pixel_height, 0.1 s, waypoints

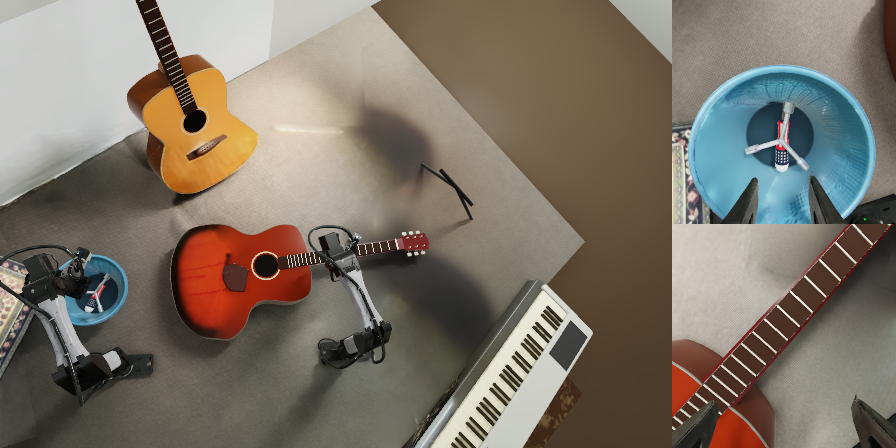R 327 1447 330, 26 92 28, 81 -5 -59, 92. L -504 1460 227, 12 94 31, 95 -2 -30, 34. Camera 1664, 20 93 30, 98 -21 0

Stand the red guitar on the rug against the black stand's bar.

R327255183505553501500 L081279212501500501501
